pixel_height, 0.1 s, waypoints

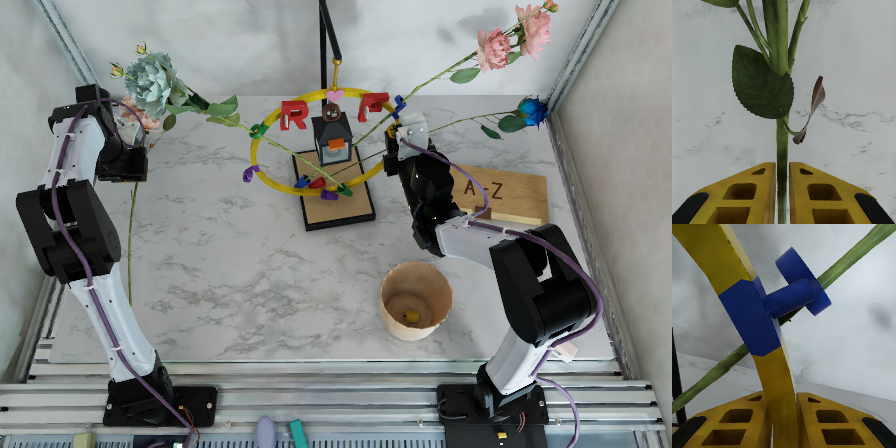R 129 726 636, -19 2 98, 97 -13 19, 10. L -424 859 609, 2 98 21, 100 -2 4, 5. Camera 950, 1 87 50, 100 -1 0

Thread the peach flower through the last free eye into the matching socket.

R399128226500501501490 L127159172534475497495
